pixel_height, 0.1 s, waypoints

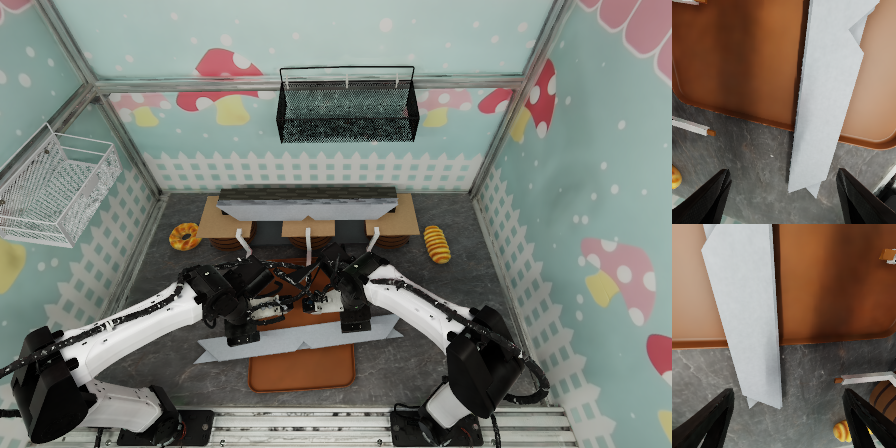R 40 783 364, -2 98 20, -12 -20 97, 86. L -207 774 332, 1 97 24, 18 23 -96, 86. Camera 894, 0 78 63, 100 0 0

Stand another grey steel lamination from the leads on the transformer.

R352317106488497496501 L244332107484502505501
